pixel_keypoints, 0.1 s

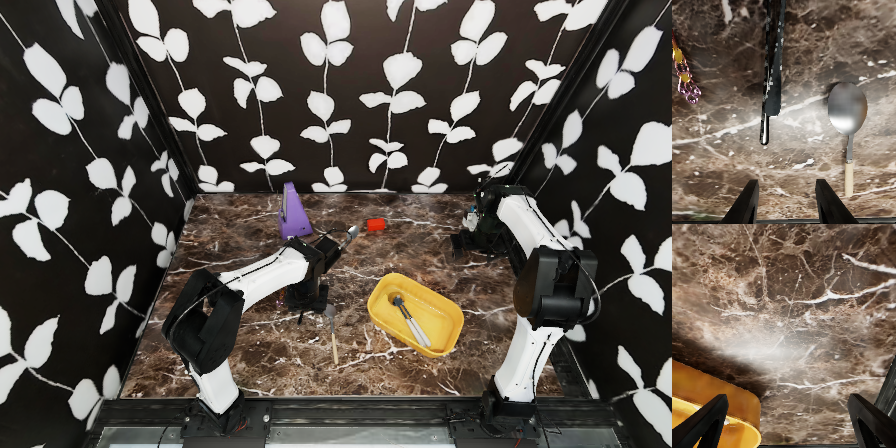R 383 97 898, 0 65 76, 100 2 -1, 92. L -75 232 847, -4 67 74, 99 10 -3, 42. Camera 877, 1 -63 -77

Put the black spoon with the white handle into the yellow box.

R649511500 L462599523477633521452626527
